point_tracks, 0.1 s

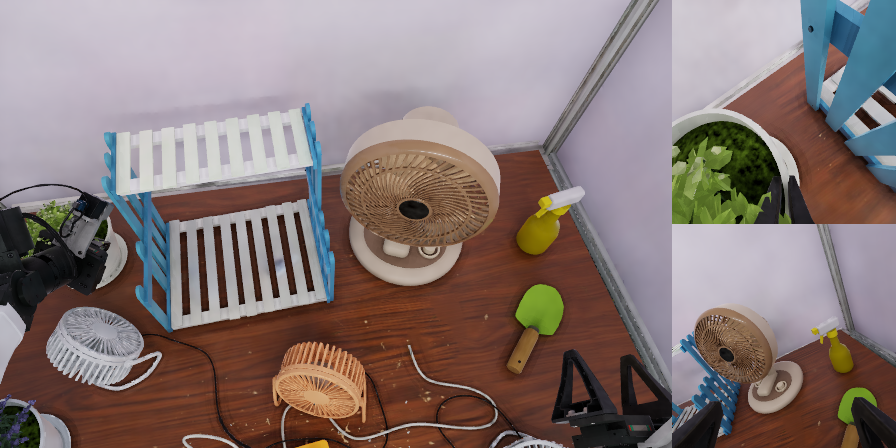R 310 162 547, -6 -86 50, 90 17 40, 93. L -390 37 781, 15 -25 96, 88 47 -2, 5. Camera 807, 1 -50 -86
0: (642.1, 480.3, 0.486)
1: (568.6, 360.2, 0.524)
2: (634.0, 365.7, 0.569)
10: (48.8, 270.7, 0.667)
11: (108.4, 249.6, 0.781)
12: (95.0, 242.5, 0.782)

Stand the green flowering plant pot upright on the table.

10: (44.0, 271.1, 0.665)
11: (103.6, 248.0, 0.779)
12: (93.1, 242.2, 0.779)
